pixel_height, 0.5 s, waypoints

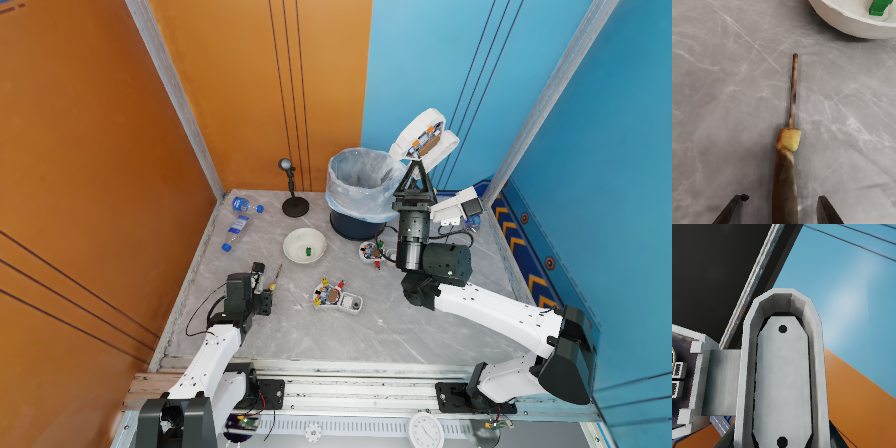R 164 341 423, 9 -59 80, 48 73 48, 42. L -217 809 386, 9 73 67, 99 1 -14, 42. Camera 865, 1 77 64, 100 -1 0

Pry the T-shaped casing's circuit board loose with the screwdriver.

R419227401432504456458 L264292060502502499501
